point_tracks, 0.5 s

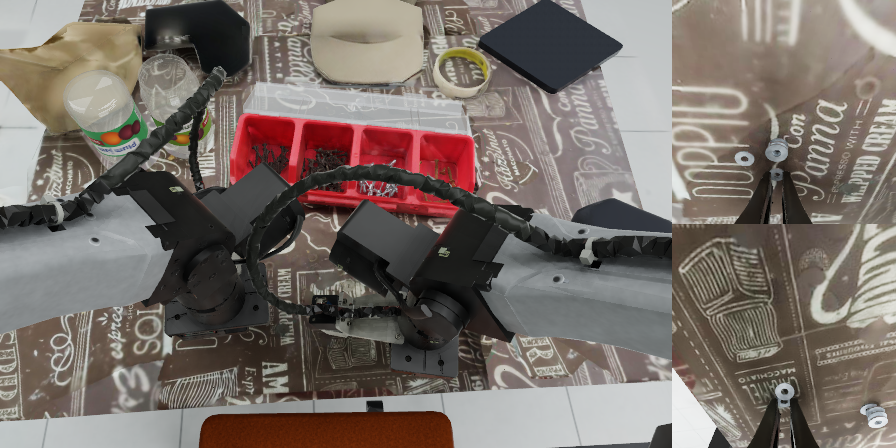R 87 133 543, -2 43 90, 12 -90 43, 10. L -121 111 548, -3 43 90, 99 -10 8, 10. Camera 559, 2 -43 -90
0: (433.0, 312.8, 0.435)
1: (410.7, 353.0, 0.537)
2: (412.1, 326.7, 0.550)
10: (209.7, 287.0, 0.440)
11: (244.6, 318.1, 0.549)
12: (218.3, 321.2, 0.547)

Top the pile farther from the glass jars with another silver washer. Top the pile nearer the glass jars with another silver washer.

0: (446.1, 292.1, 0.406)
1: (416.1, 334.4, 0.510)
2: (418.7, 311.4, 0.520)
10: (196.4, 270.3, 0.408)
11: (235.7, 305.9, 0.518)
12: (212.1, 307.7, 0.516)
